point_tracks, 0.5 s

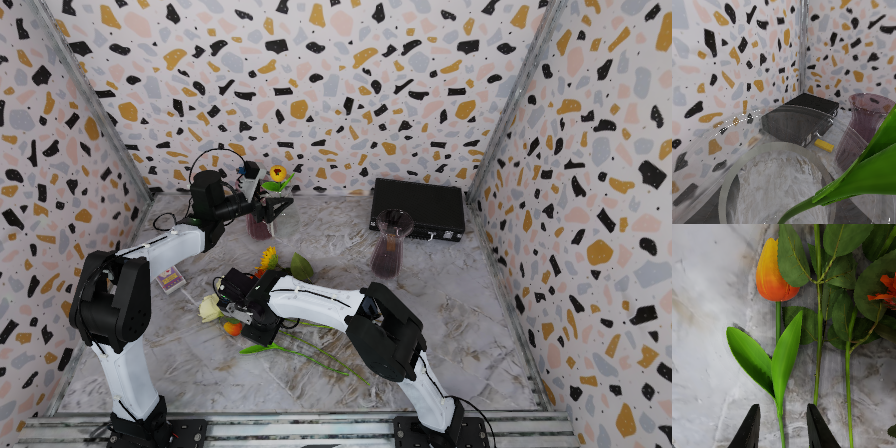R -179 263 844, -21 55 81, 36 -72 59, 34. L -137 -79 888, 84 -33 42, 53 65 -55, 62. Camera 888, 2 -65 -76
0: (265.3, 314.4, 0.747)
1: (257.7, 341.3, 0.828)
2: (268.2, 321.4, 0.860)
10: (237.8, 207.5, 0.837)
11: (290.0, 203.1, 0.865)
12: (275.8, 183.8, 0.910)

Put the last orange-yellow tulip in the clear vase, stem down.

0: (263.3, 317.6, 0.755)
1: (260.4, 347.0, 0.833)
2: (270.7, 327.1, 0.865)
10: (237.8, 207.5, 0.837)
11: (286.4, 198.3, 0.877)
12: (279.1, 188.3, 0.900)
